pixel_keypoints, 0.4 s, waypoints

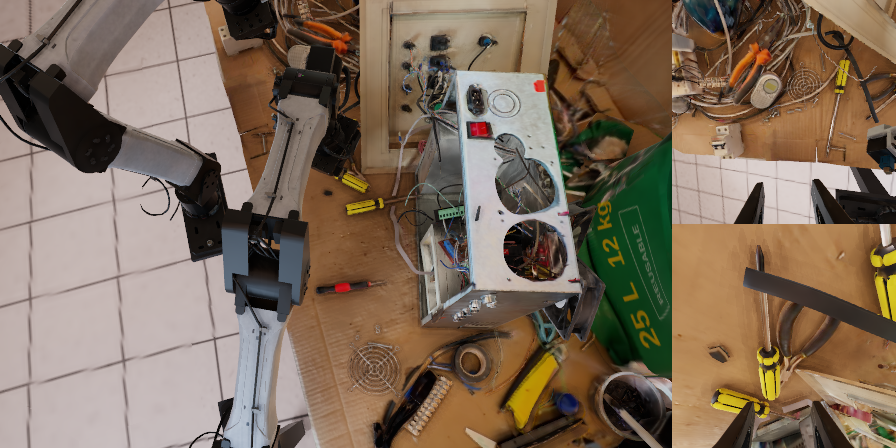R 13 -115 848, 28 27 92, 48 -87 11, 41. L -111 -318 725, 23 1 97, 27 96 -7, 35. Camera 817, 0 -35 -94

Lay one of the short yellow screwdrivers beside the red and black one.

R489368507497436505514391509 L397147500434224500426180500
